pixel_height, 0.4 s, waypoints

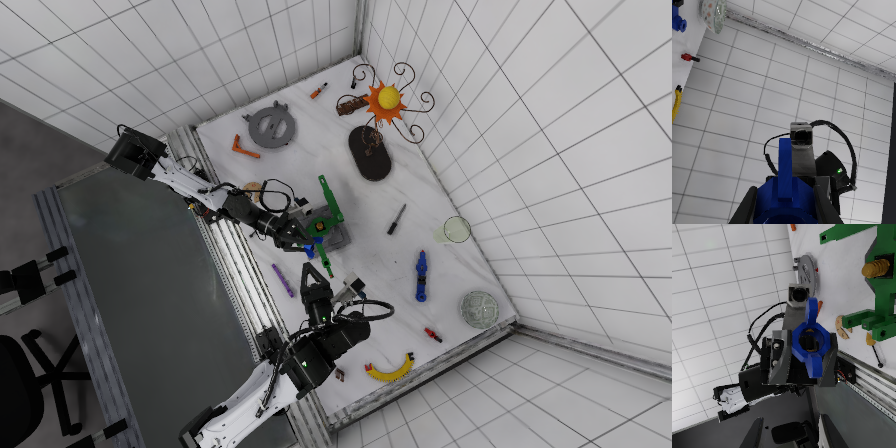R -68 687 8, -30 33 89, -5 93 -37, 33. L -74 732 76, 89 -9 -45, 8 -94 34, 33. Camera 976, 0 98 17, 100 0 0

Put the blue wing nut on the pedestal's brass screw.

R311270289501501496499 L306243262499501492467
